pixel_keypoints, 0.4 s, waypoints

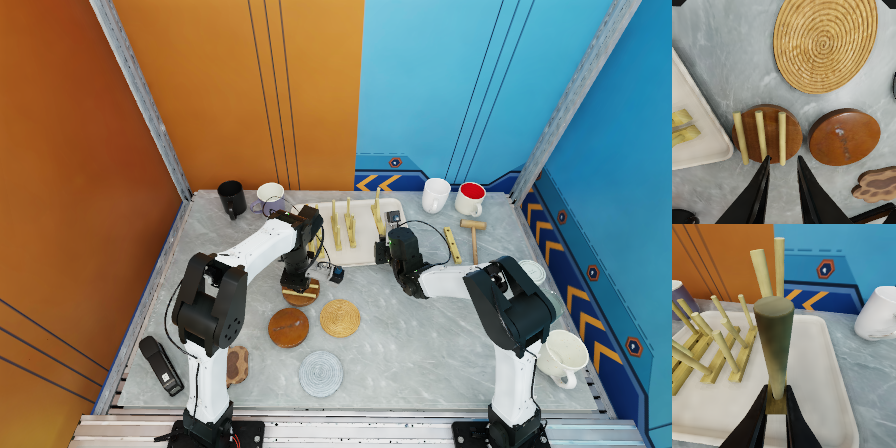R 140 40 1003, -17 -40 90, 98 -12 14, 18. L -91 162 915, 3 65 76, -16 76 -63, 28. Camera 874, 0 -65 -76

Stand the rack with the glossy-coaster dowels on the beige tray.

R548546547535521547541520543 L459551508462599510465581504
